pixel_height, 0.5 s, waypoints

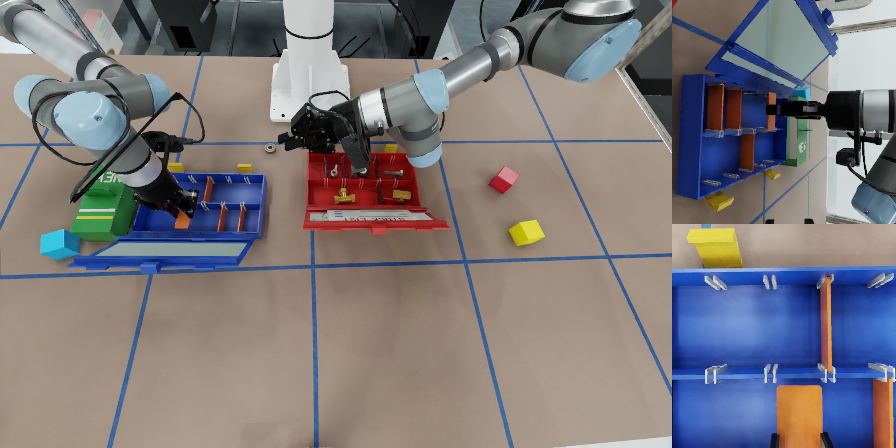R -343 632 313, 0 100 0, 100 0 1, 31. L -80 487 418, -90 42 -4, -42 -91 -2, 25. Camera 704, 4 91 42, 100 -5 0

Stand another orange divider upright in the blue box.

R210196107503560483469 L288142217500500500499
